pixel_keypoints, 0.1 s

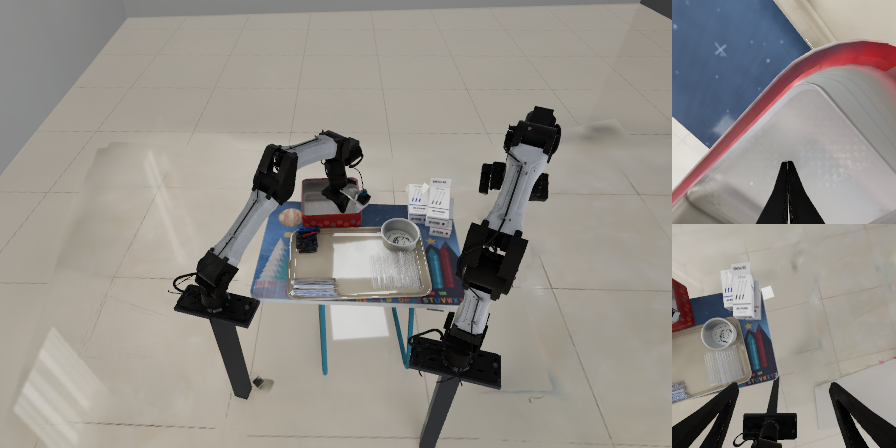R 399 -71 1020, 14 33 93, 97 16 -21, 95. L 21 -48 1429, 14 78 61, -65 53 -54, 3. Camera 953, 0 -73 -68

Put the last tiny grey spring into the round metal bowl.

R683421500645449500696460500 L499421479504469484507466480
